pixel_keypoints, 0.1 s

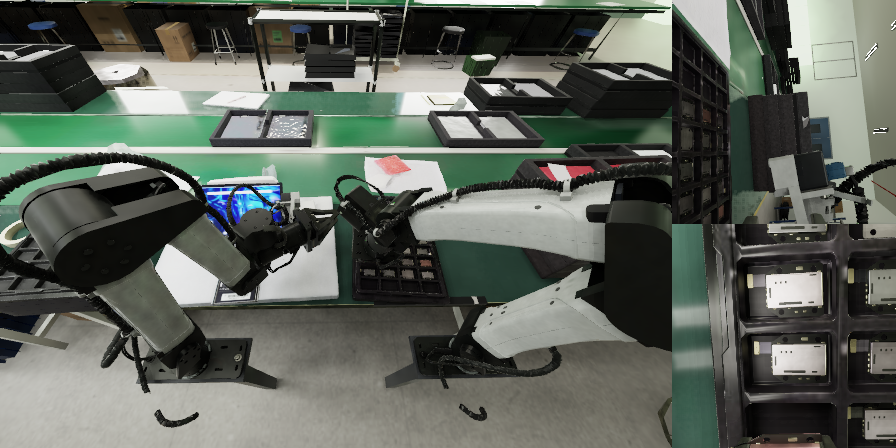R 85 77 589, -4 33 94, 99 11 0, 28. L -7 -17 552, 83 -42 37, 8 -56 -83, 22. Camera 558, 1 -62 -79

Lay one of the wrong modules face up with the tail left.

R543524491524539494539541496 L451521503497478500495497511
